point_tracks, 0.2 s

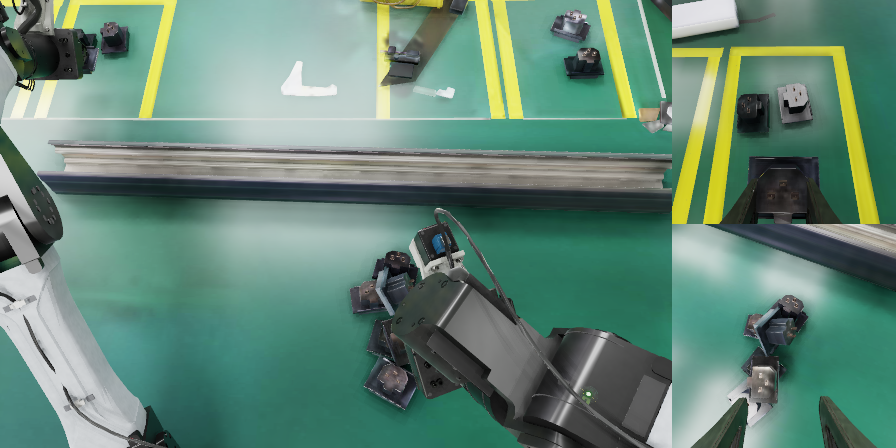R 104 102 587, -17 -10 98, 94 -31 13, 53. L -395 -257 838, 5 -33 94, 100 2 -5, 32. Camera 699, -6 -44 -89
0: (484.6, 361.0, 0.470)
1: (403.2, 333.5, 0.583)
2: (467.0, 310.1, 0.592)
10: (25.0, 56.3, 0.725)
11: (88.2, 52.0, 0.837)
12: (54.3, 51.9, 0.840)

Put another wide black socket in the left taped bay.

0: (474.0, 385.6, 0.471)
1: (398.9, 349.5, 0.586)
2: (464.3, 328.6, 0.592)
10: (15.6, 50.6, 0.739)
11: (68.0, 45.6, 0.851)
12: (55.2, 45.8, 0.852)
